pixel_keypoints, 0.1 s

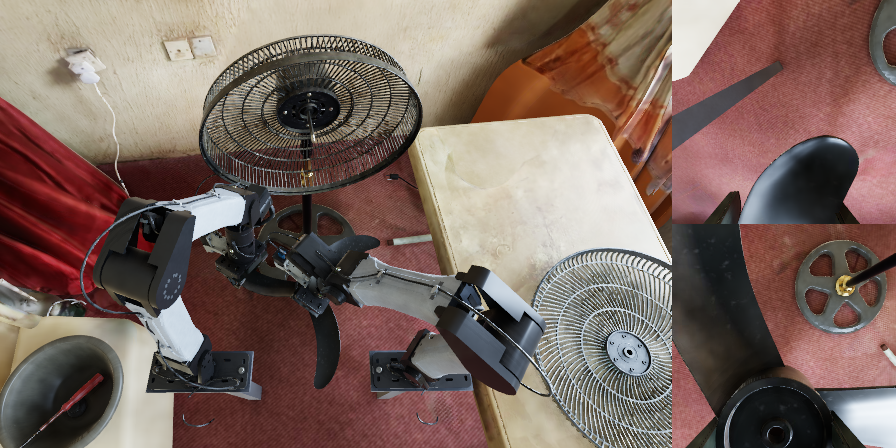R -58 144 843, -34 24 91, 52 -76 39, 60. L -216 124 889, -12 67 73, 50 -59 63, 51. Camera 842, 1 -47 -88

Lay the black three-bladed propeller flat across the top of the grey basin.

R491586497460625491487564504 L405530501412571486404585515
